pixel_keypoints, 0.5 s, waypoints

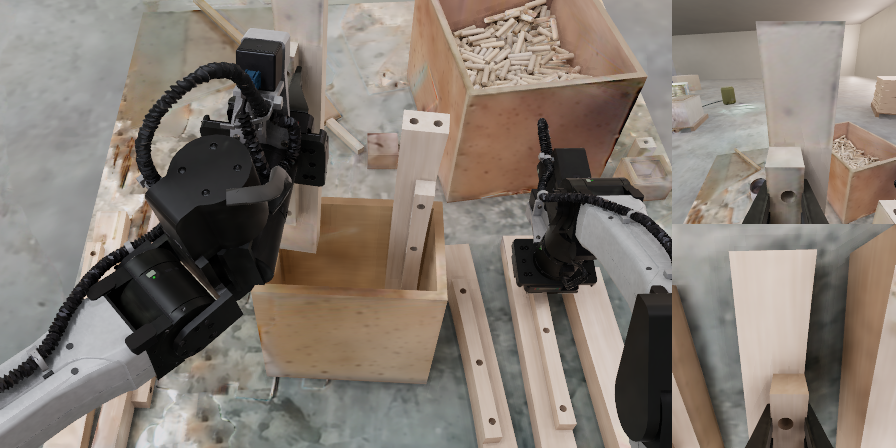R 287 88 978, 0 46 89, 100 0 0, 20. L -47 -130 616, 15 -86 50, 99 14 -7, 19. Camera 882, 0 -60 -80

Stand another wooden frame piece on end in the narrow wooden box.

R742501397705547416721547416 L419504558456338545435335543
